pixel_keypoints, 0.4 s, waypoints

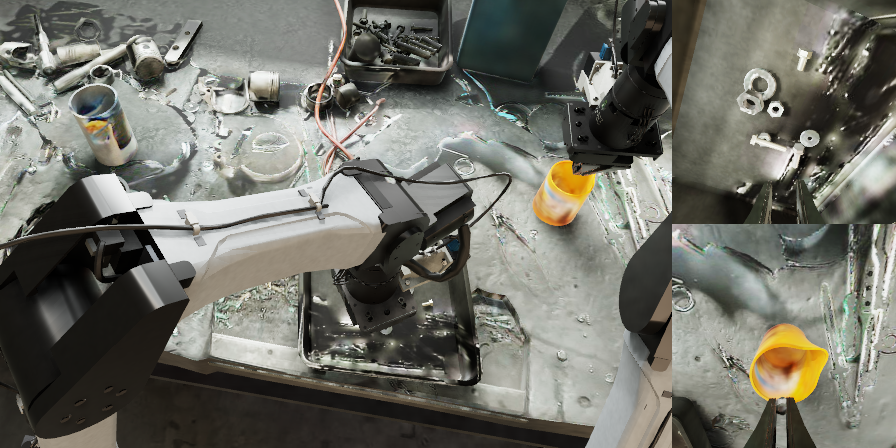R 312 -73 724, -2 41 91, 100 8 -2, 9. L 40 100 691, 2 46 89, 38 82 -43, 19. Camera 707, 3 -47 -88

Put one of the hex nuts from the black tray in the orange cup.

R792329491738410494754412494 L535577503537656501524614502
